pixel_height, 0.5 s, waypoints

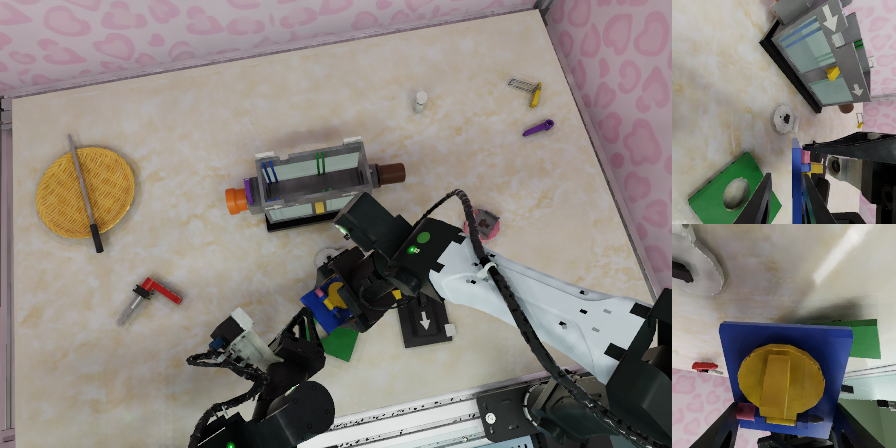R -3 684 65, -55 78 -29, 58 11 -80, 65. L -49 673 43, 17 53 83, 50 -77 39, 22. Camera 767, 0 96 28, 100 0 0

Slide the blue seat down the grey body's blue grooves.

R332305082500500500485 L309310091500503497499
